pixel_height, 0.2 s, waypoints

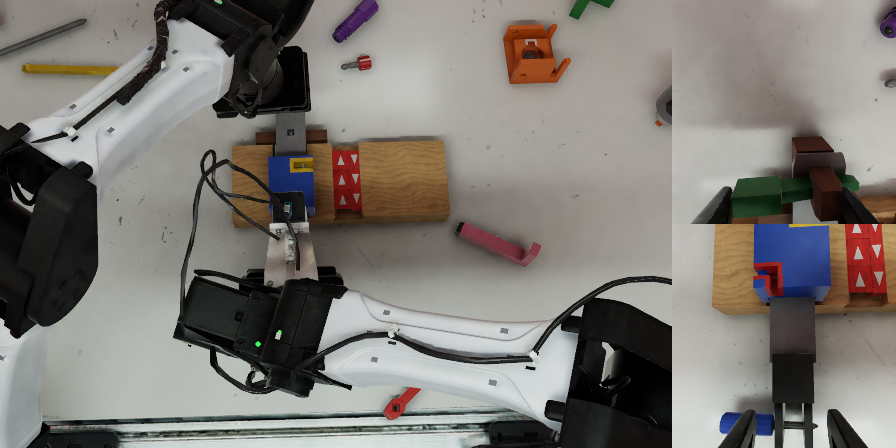R -17 783 184, -2 86 51, 100 0 4, 46. L -50 790 415, 9 96 27, 99 -10 5, 61. Camera 854, 4 95 31, 100 -4 0

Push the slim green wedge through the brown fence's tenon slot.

R292283071500500500499 L268097063499501501497
